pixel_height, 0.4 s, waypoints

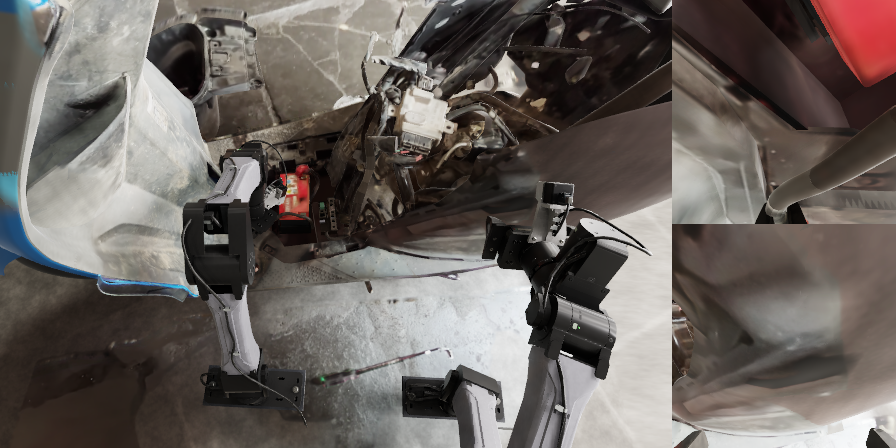R 313 617 273, 6 56 82, 100 1 -8, 92. L -198 908 375, -13 97 -20, 83 0 -56, 8. Camera 930, 1 92 40, 100 -1 0

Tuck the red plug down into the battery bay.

R519224312 L259225050513473497492
